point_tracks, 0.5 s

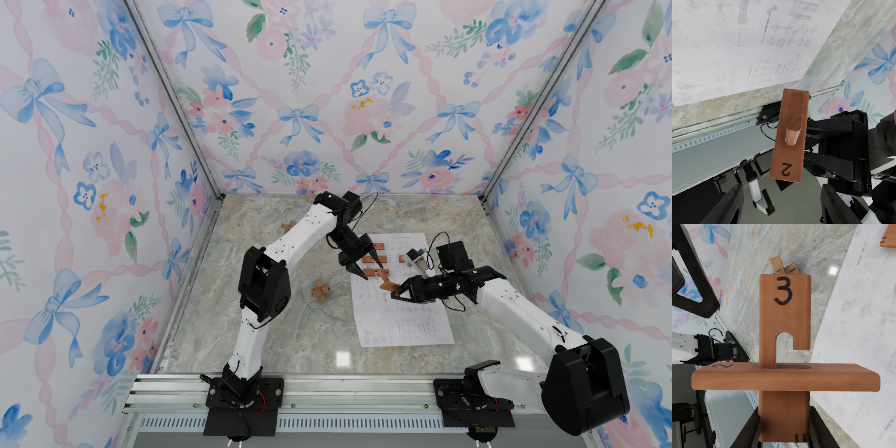R 170 199 779, -83 31 47, 55 27 79, 27. L 102 128 778, 64 74 23, 77 -62 -16, 49. Camera 879, 1 -63 -78
0: (440.2, 286.3, 0.723)
1: (393.8, 294.7, 0.760)
2: (400.2, 295.9, 0.798)
10: (345.4, 238.8, 0.751)
11: (382.4, 262.7, 0.773)
12: (362.7, 277.3, 0.784)

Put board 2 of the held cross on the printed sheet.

0: (440.2, 286.3, 0.723)
1: (394.5, 294.8, 0.765)
2: (399.6, 295.7, 0.794)
10: (345.3, 237.7, 0.740)
11: (383.8, 261.2, 0.760)
12: (363.6, 276.6, 0.773)
